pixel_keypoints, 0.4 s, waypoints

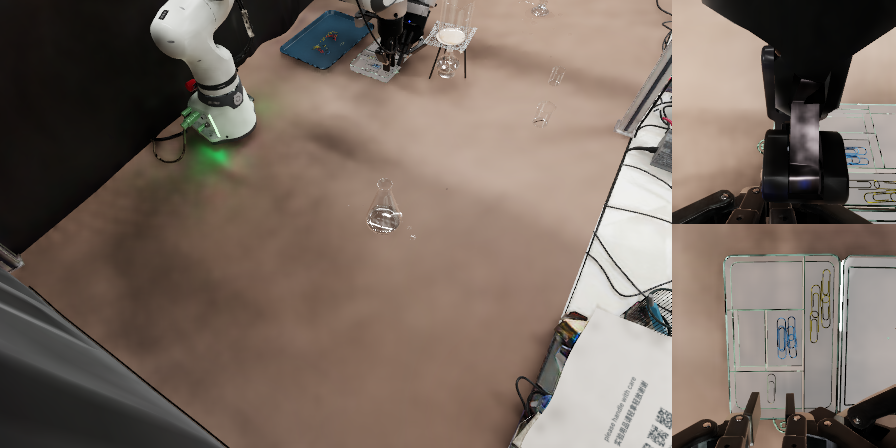R 169 -508 1375, 8 56 82, 56 -71 43, 24. L 209 -525 1398, -30 89 35, -83 -42 36, 2. Camera 900, -7 -56 -82

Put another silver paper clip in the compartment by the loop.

R539189512534245515543239507 L577200500563257499566259501
